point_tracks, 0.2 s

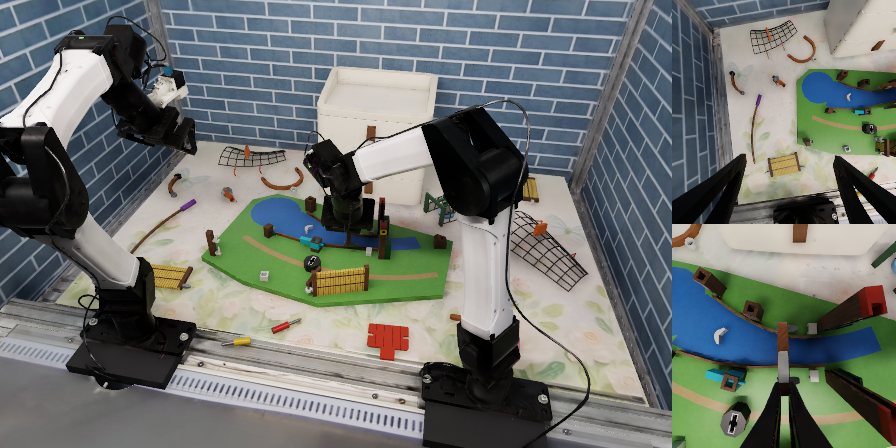R 29 9 997, 6 38 92, 99 9 -10, 8. L -321 -154 906, 19 38 90, 93 23 -29, 92. Camera 704, 0 -79 -62
0: (347.5, 204.6, 0.886)
1: (342.8, 227.5, 0.998)
2: (355.8, 228.6, 0.995)
10: (135.1, 107.1, 0.798)
11: (195.1, 149.8, 0.889)
12: (147.8, 139.8, 0.922)

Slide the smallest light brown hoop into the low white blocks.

0: (349.8, 208.3, 0.891)
1: (348.5, 230.8, 1.003)
2: (357.7, 231.7, 1.001)
10: (135.1, 106.9, 0.798)
11: (195.1, 149.7, 0.889)
12: (147.9, 139.7, 0.922)
